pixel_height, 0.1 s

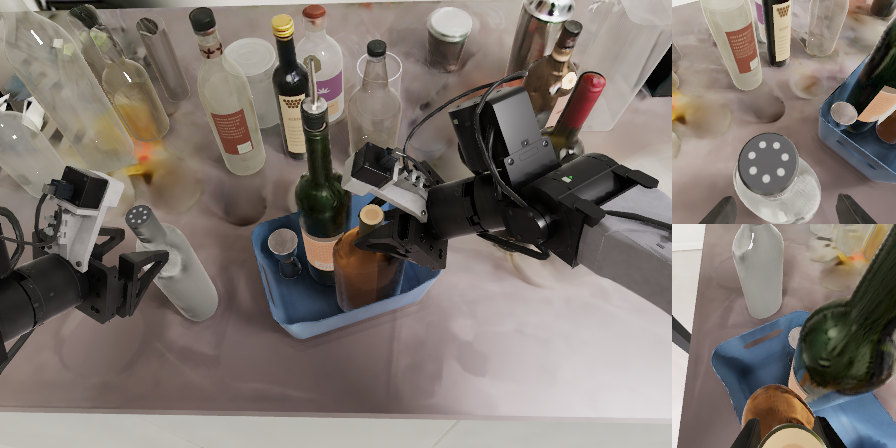R 17 493 292, -79 59 16, 18 -3 98, 34. L -247 487 270, 40 58 71, 87 -1 -48, 64. Camera 701, -3 85 52, 100 4 0

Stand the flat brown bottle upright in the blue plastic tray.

R367236196500500501466 L149226207502494502501
